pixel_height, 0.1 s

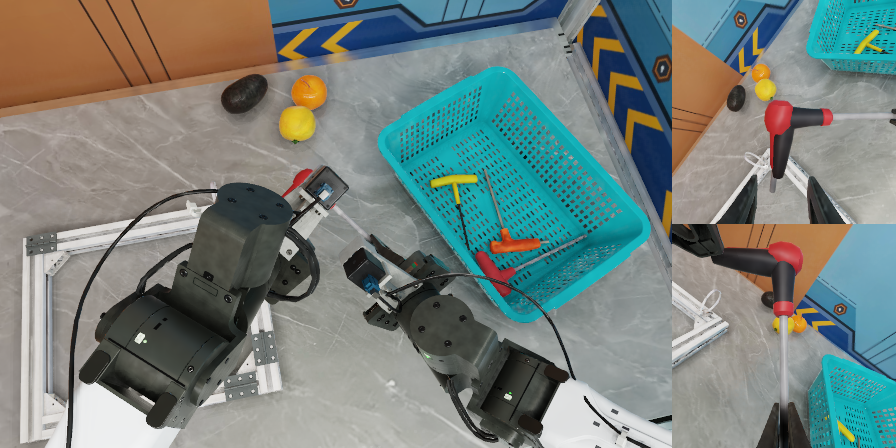R 52 591 191, -44 33 83, 70 -46 55, 6. L -59 522 202, 18 68 71, 71 41 -57, 36. Camera 774, 1 94 35, 100 -1 0

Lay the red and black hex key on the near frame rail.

R376246182500500500494 L284207245502499500499
